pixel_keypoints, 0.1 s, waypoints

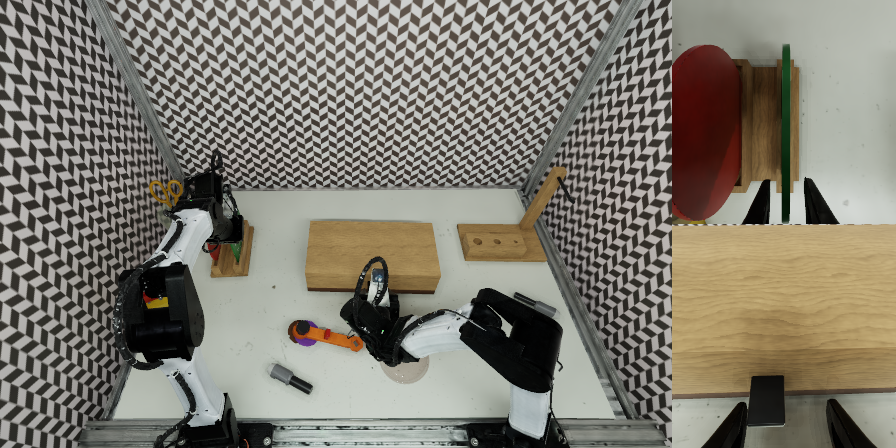R 104 178 921, 7 -39 92, 100 1 -7, 55. L -277 31 945, -1 22 97, 100 -5 2, 24. Camera 879, -2 -63 -77

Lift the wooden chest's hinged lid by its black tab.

R540639502520595501553596504 L376495451403508459382509458
